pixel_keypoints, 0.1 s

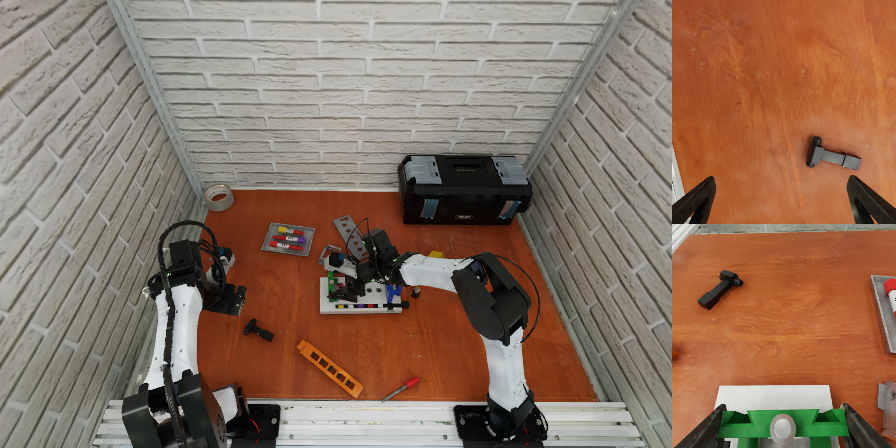R -12 169 928, -85 35 39, -2 -77 63, 76. L -281 187 824, 6 30 95, 98 15 -11, 93. Camera 895, 1 -62 -78

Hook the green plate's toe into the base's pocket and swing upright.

R534576508496606520497580492 L368604500411618499367605500
